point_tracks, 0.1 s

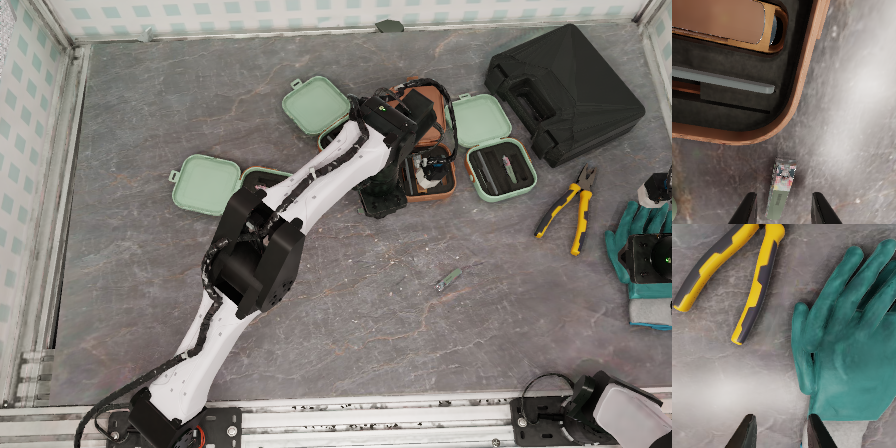R 446 48 811, 0 3 100, 100 -4 0, 30. L 70 -32 933, 4 39 92, 29 88 -38, 33. Camera 880, -2 -37 -93
0: (687.4, 258.9, 0.691)
1: (618.7, 256.9, 0.811)
2: (652.5, 255.6, 0.811)
10: (379.4, 171.6, 0.822)
11: (381.8, 218.5, 0.923)
12: (371.9, 191.9, 0.943)

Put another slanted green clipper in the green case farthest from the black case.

0: (687.5, 258.9, 0.691)
1: (618.7, 256.8, 0.811)
2: (652.4, 255.6, 0.811)
10: (380.0, 171.7, 0.828)
11: (381.2, 217.3, 0.930)
12: (371.1, 190.3, 0.949)
